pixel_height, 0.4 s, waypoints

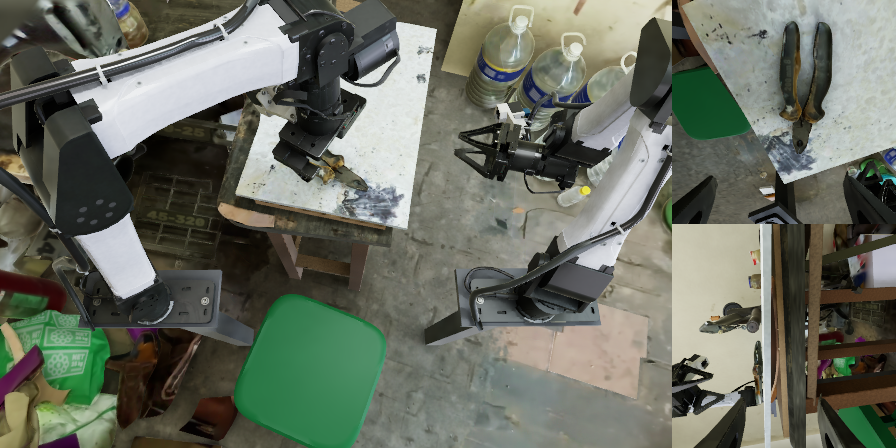R 234 715 414, -94 14 32, 12 99 -8, 49. L -26 563 317, 1 100 2, 53 -2 85, 91. Camera 716, -1 94 34, 100 1 0

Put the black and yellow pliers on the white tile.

done
